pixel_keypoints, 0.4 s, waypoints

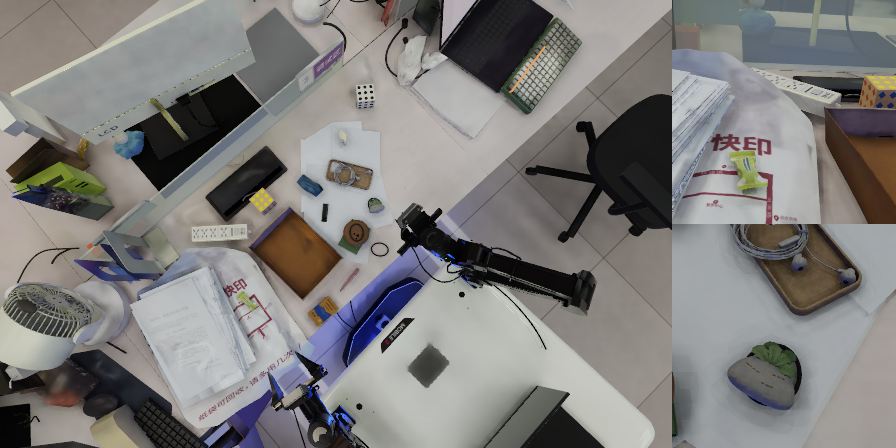R 191 -13 1158, -56 -47 68, 70 -71 9, 25. L -137 378 1068, -59 -79 15, 81 -59 2, 88. Camera 1279, 0 -13 -99

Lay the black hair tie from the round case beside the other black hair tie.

R558515480537509509547497509 L475768500
